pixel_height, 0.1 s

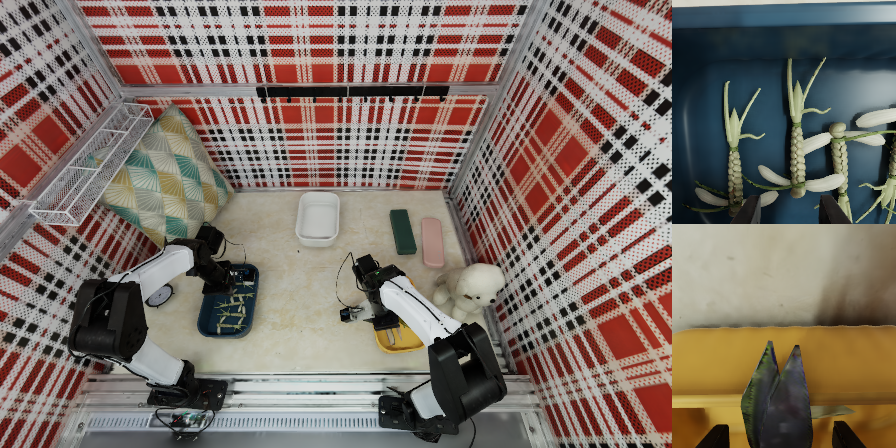R 138 822 289, 19 98 5, -14 -2 99, 51. L -338 841 385, 19 98 2, 2 2 -100, 28. Camera 892, 0 79 61, 100 0 0

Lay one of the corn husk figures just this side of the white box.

R384317070500500500499 L235292030498499500501
